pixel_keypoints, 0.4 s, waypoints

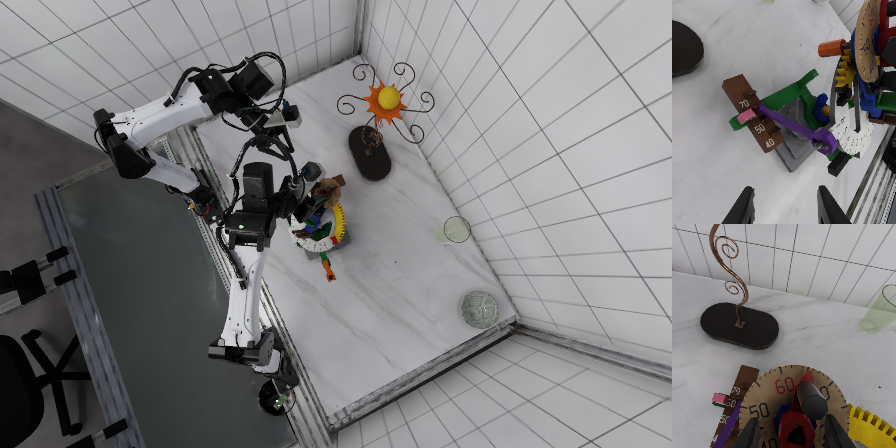R -38 -82 712, 73 -31 61, 56 79 -26, 40. L -136 -199 782, 62 61 50, -23 75 -62, 39. Camera 976, 0 -17 -98

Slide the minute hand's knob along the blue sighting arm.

R451532402471470408494495422 L419343500449402503455385497
